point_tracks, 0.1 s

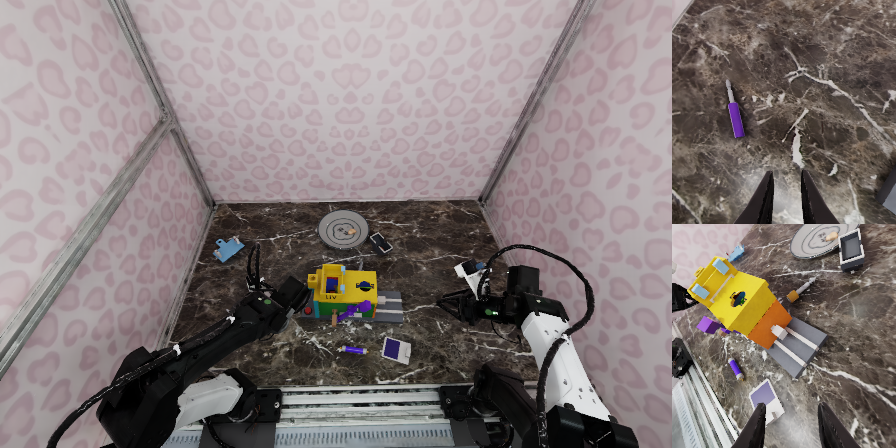R 287 203 766, -72 4 69, 68 -14 72, 34. L -203 252 823, -37 19 91, 83 -37 41, 22. Camera 874, 0 -66 -75
0: (494.7, 308.1, 0.683)
1: (440.4, 304.3, 0.747)
2: (448.8, 297.6, 0.785)
10: (271.4, 317.0, 0.714)
11: (271.2, 309.1, 0.832)
12: (257.4, 316.3, 0.815)

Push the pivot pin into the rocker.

0: (494.6, 308.1, 0.683)
1: (440.4, 304.4, 0.746)
2: (448.7, 297.7, 0.785)
10: (264.5, 326.3, 0.725)
11: (260.0, 312.2, 0.840)
12: (247.8, 322.3, 0.821)
